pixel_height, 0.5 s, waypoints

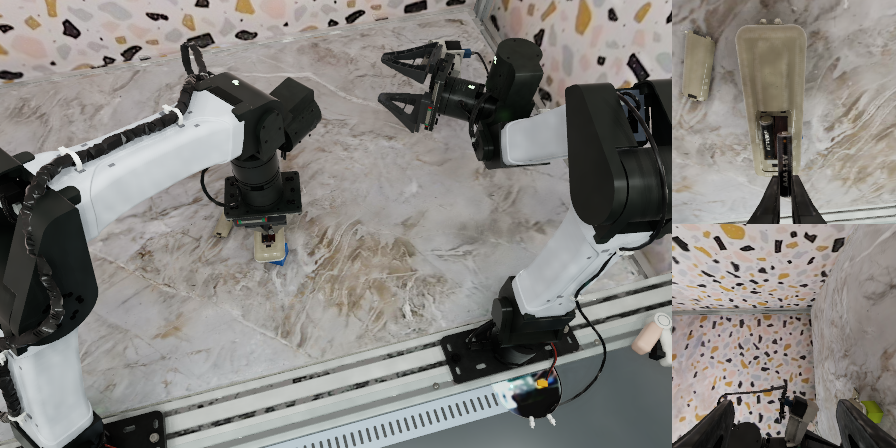R 77 505 550, -93 1 38, 1 100 -1, 74. L -100 608 351, 0 100 0, 99 0 10, 9. Camera 698, 0 86 50, 100 0 0

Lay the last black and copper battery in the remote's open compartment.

R388081192500499500501 L269229085500501500494
